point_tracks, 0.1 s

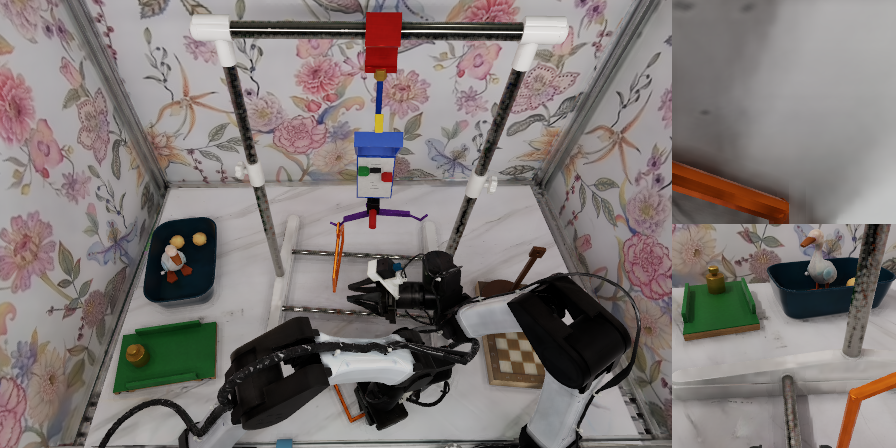R 38 146 851, -98 0 21, 13 -76 63, 25. L 64 381 817, -23 70 68, 42 70 -58, 25. Camera 887, 0 -64 -77
0: (412.5, 295.5, 0.826)
1: (353.2, 303.1, 0.837)
2: (355.4, 284.3, 0.866)
10: (386.8, 388.2, 0.735)
11: (373.2, 424.4, 0.804)
12: (362.9, 402.7, 0.830)

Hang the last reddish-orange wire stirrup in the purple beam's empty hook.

0: (412.5, 295.4, 0.826)
1: (353.1, 303.2, 0.837)
2: (355.4, 284.2, 0.866)
10: (387.5, 386.8, 0.731)
11: (373.8, 422.4, 0.800)
12: (364.0, 401.9, 0.825)
